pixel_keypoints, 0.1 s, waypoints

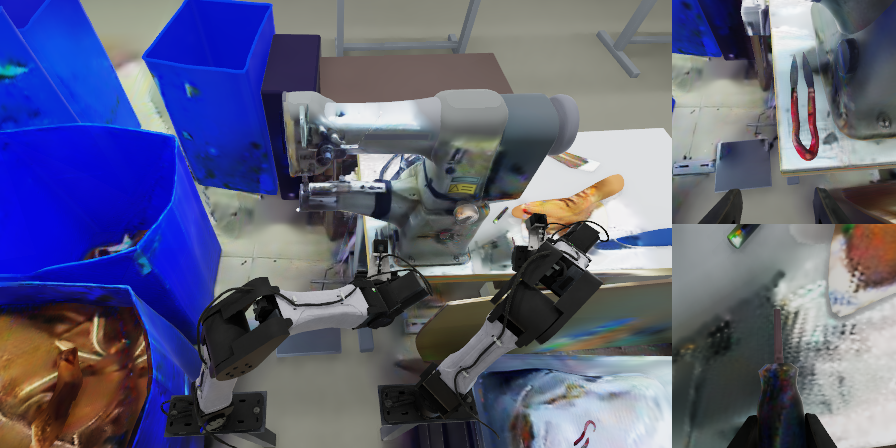R 487 90 974, 5 2 100, 99 9 -5, 28. L 93 120 896, 3 -28 96, 100 5 -2, 44. Camera 891, 0 -56 -83

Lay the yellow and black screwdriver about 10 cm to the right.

R738546487707540488714541490 L542608500552575500523573500
